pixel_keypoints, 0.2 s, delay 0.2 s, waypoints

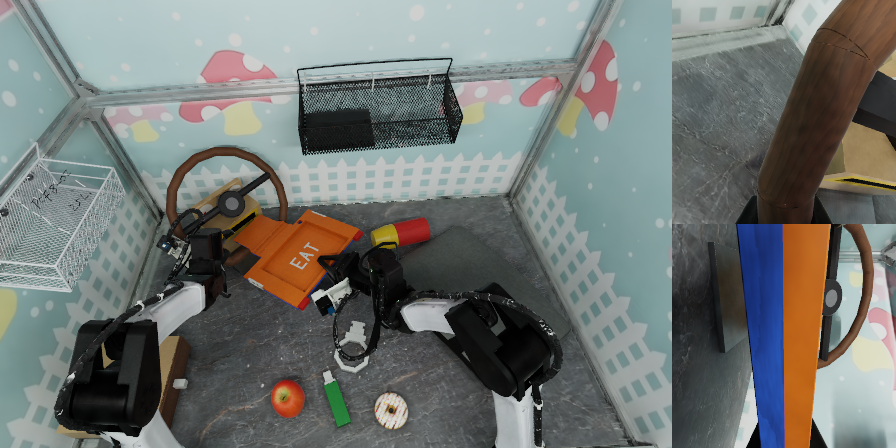R -29 94 865, -81 -28 52, -19 -71 -68, 13. L -338 78 914, -42 -20 89, 53 -84 6, 24. Camera 861, -3 -64 -77

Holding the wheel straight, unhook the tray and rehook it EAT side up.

R524587518484564511482556521 L374567500371540499367550501
